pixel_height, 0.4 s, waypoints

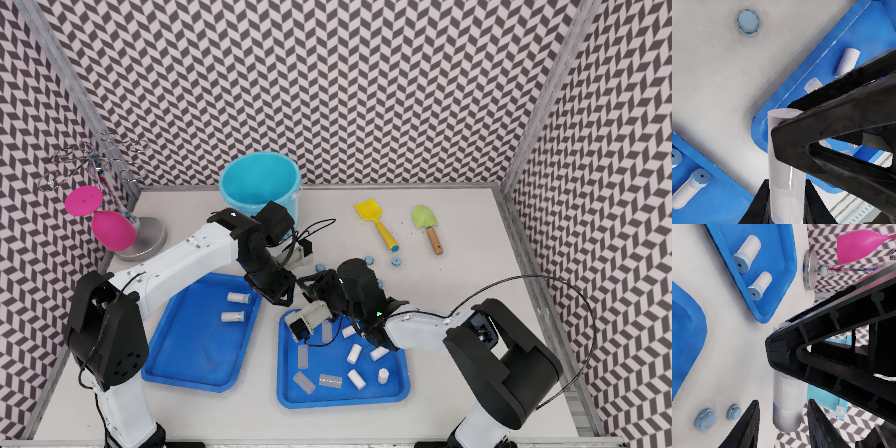R -80 755 443, -76 41 51, -31 -91 27, 35. L -121 752 412, 27 96 -5, 71 -24 -66, 22. Camera 881, -1 77 64, 100 1 0

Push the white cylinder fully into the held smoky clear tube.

R312280128501500500499 L285300128500501499495
